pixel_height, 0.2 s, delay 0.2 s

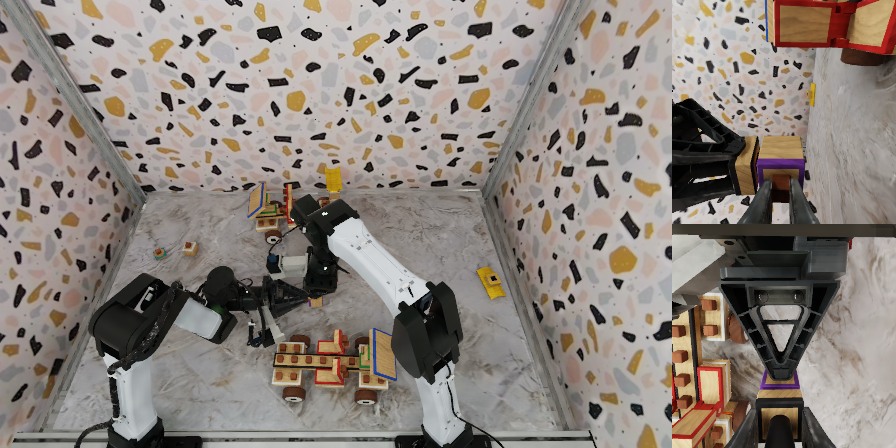R -71 739 418, -24 97 -4, 0 4 100, 30. L -100 777 418, 100 1 1, -1 100 -2, 13. Camera 907, -2 77 63, 100 3 0

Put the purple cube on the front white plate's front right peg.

R319294155498500495470 L302291157513500493487
